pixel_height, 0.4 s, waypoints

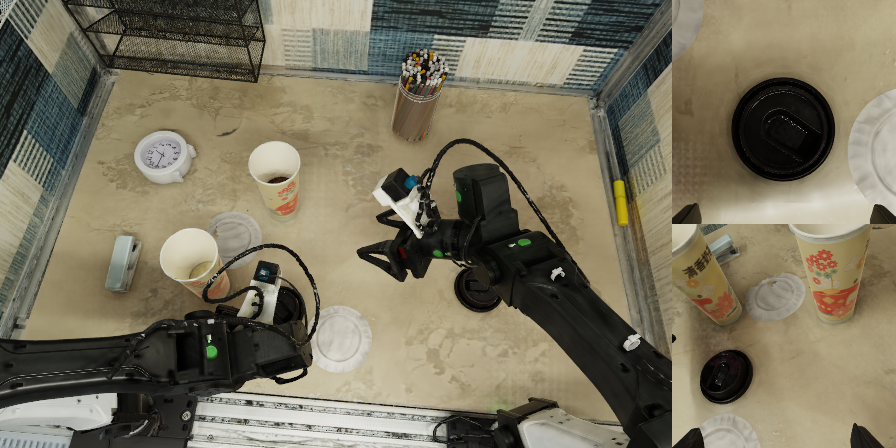R 67 650 286, -80 53 27, 45 24 86, 74. L -107 744 171, 12 87 49, 97 0 -25, 86. Camera 834, 1 90 43, 100 -1 0

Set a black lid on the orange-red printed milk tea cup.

R376236184500500500501 L278311029499501500501
